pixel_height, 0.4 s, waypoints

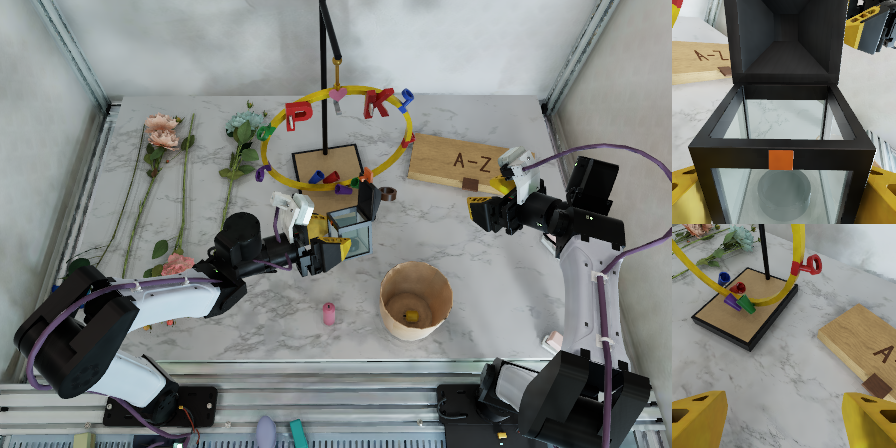R 269 715 478, -58 48 65, 75 2 66, 58. L 9 762 419, 93 10 36, 37 -46 -81, 61. Camera 950, 1 87 50, 100 -1 0

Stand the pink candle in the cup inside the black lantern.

R472208217471523500501 L307221167552469517460
